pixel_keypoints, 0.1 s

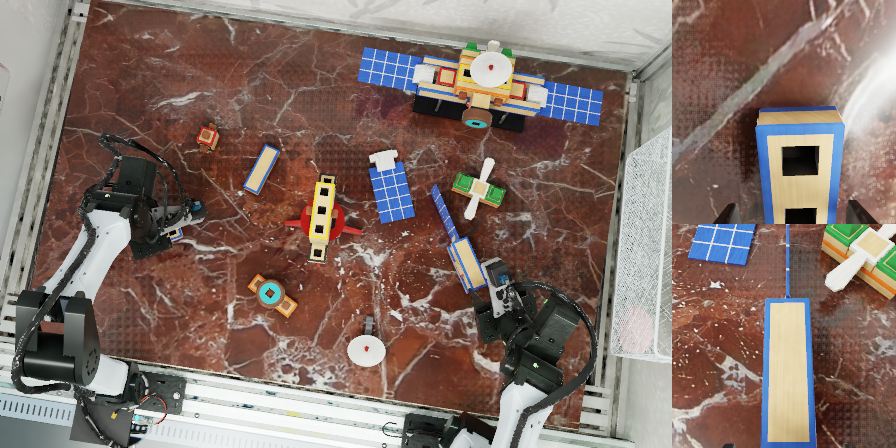R 264 114 1257, -27 -52 81, 93 -37 7, 47. L -342 21 1353, 0 17 99, 37 92 -16, 46. Camera 1361, 0 -17 -98

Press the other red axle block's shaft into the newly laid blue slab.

R681663500631609500667585500 L297517459324554464310500463
